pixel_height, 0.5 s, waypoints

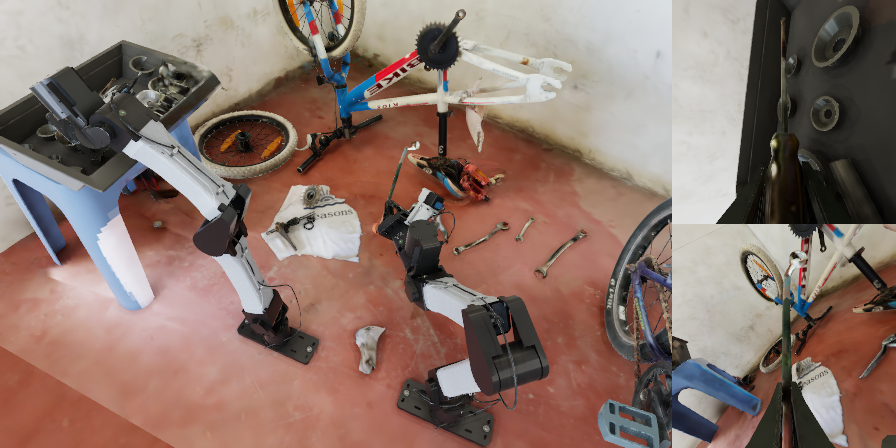R 125 725 751, -23 -3 97, 71 68 19, 9. L -514 493 742, -61 39 69, 48 88 -7, 33. Camera 983, 0 72 69, 100 1 0

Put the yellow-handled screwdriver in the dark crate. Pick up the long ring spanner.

R391205258500500500491 L075124492500500500467
